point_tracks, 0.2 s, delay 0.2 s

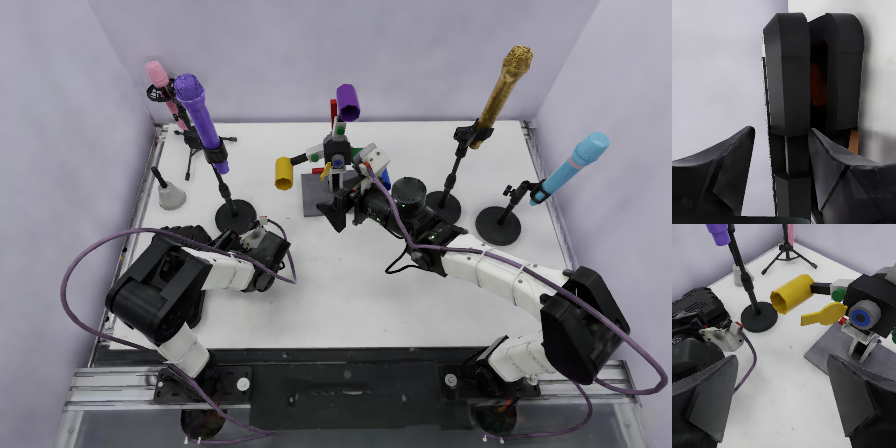R -3 -62 838, -77 -47 43, 64 -60 48, 80. L -317 81 964, -77 -34 54, 32 52 79, 51. Camera 948, -1 -51 -86
0: (382.9, 221.3, 0.787)
1: (318.7, 208.1, 0.814)
2: (350.0, 180.3, 0.862)
10: (233.9, 279.4, 0.900)
11: (209.8, 265.2, 0.992)
12: (192.2, 251.4, 0.936)

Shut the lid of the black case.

0: (382.9, 221.3, 0.786)
1: (318.7, 208.0, 0.814)
2: (349.9, 180.2, 0.862)
10: (233.6, 278.0, 0.893)
11: (208.3, 262.5, 0.983)
12: (190.5, 249.3, 0.925)
